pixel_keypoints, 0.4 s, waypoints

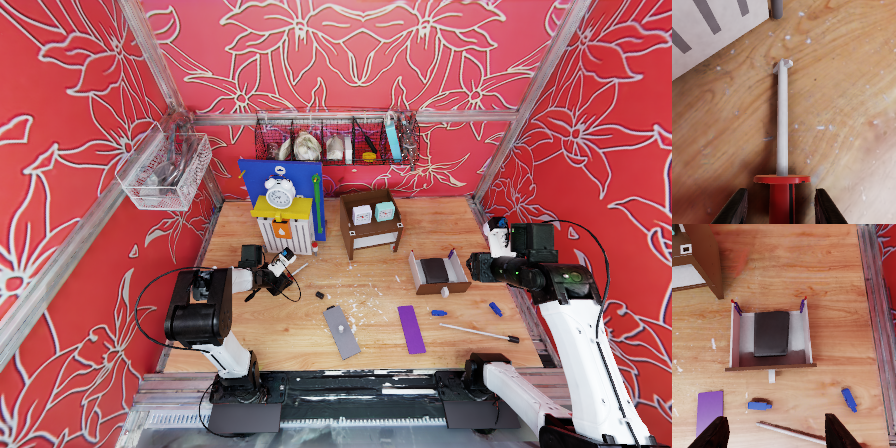R 374 101 697, 0 3 100, 100 -1 0, 59. L -176 192 953, 43 18 89, 73 52 -45, 40. Camera 862, -1 -66 -75

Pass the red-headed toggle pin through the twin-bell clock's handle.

R675569500629559500660558500 L428582500452584509449579490
